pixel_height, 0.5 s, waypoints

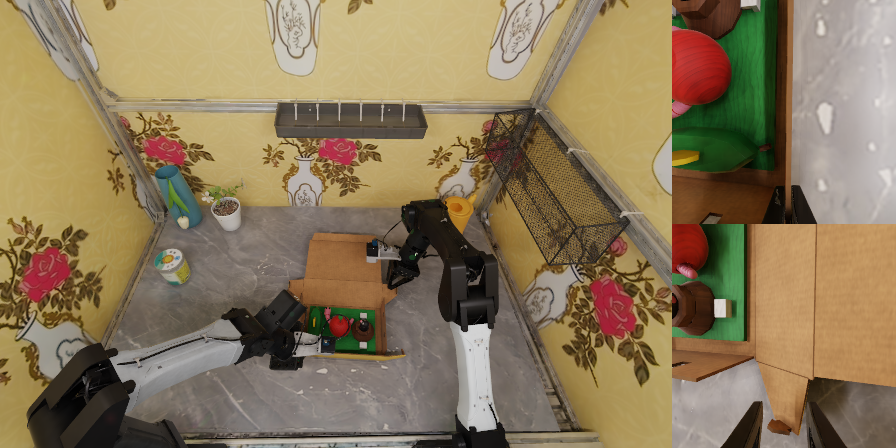R 167 782 475, -39 87 -29, 5 33 94, 27. L -68 783 278, 39 91 15, -5 19 -98, 2. Camera 845, 1 75 66, 100 -1 0

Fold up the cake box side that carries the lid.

R389285041501500500501 L303351063500500500498
